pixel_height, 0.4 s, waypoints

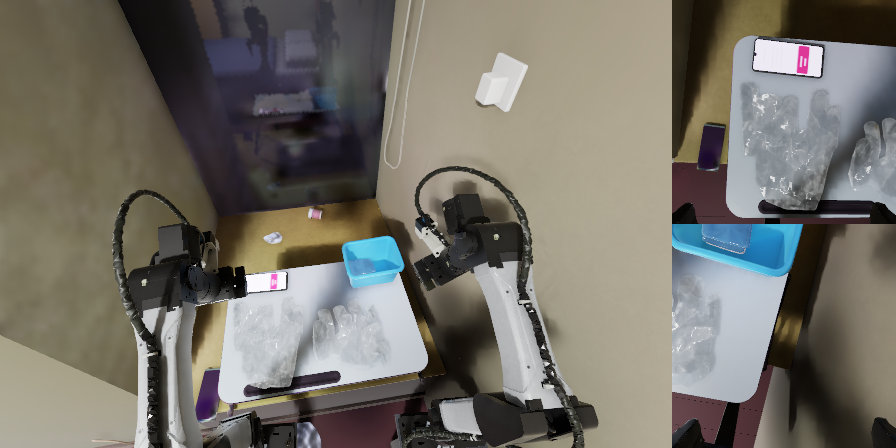R 238 558 356, 0 92 39, 89 -18 41, 93. L -257 563 309, -2 89 46, 98 -8 19, 92. Camera 877, 0 75 67, 100 0 0

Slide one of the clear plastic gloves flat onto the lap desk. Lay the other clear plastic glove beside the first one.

R457269325512540524501 L223284322502514506501
